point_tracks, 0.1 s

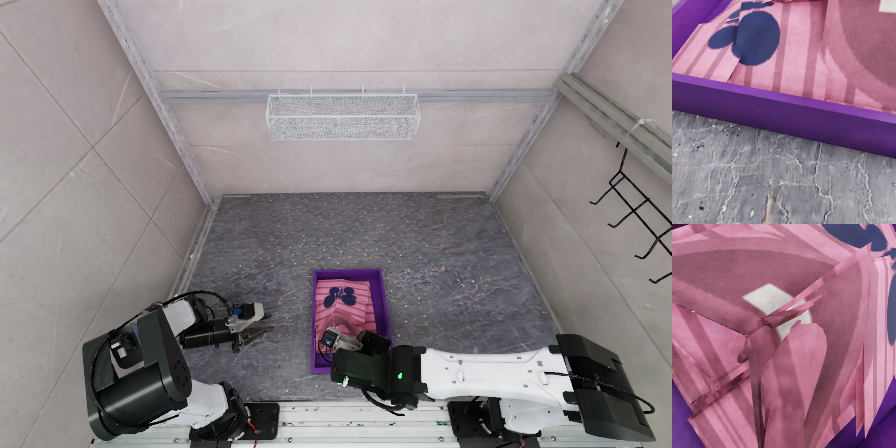R 55 292 671, -21 3 98, 42 -90 12, 12. L -179 260 713, 86 2 51, 32 77 -56, 30. Camera 801, 0 -64 -77
0: (375.4, 365.4, 0.554)
1: (355.6, 348.1, 0.669)
2: (360.9, 335.9, 0.673)
10: (218.7, 331.0, 0.652)
11: (269.6, 332.1, 0.699)
12: (266.3, 313.7, 0.727)

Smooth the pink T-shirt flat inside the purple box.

0: (371.0, 368.5, 0.550)
1: (358.5, 338.2, 0.670)
2: (363.5, 329.2, 0.666)
10: (218.7, 331.0, 0.652)
11: (269.7, 332.2, 0.699)
12: (266.4, 313.5, 0.727)
